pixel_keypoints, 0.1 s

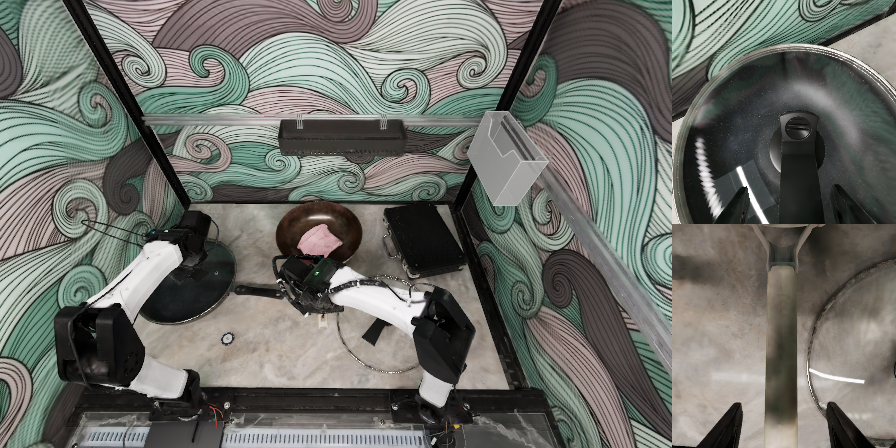R -35 221 794, 0 41 91, 100 -9 4, 59. L -447 127 830, -55 33 77, 45 -66 60, 54. Camera 880, -1 -65 -76

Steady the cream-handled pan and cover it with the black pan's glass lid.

R485610518471623515503619516 L353552510360550514337582512
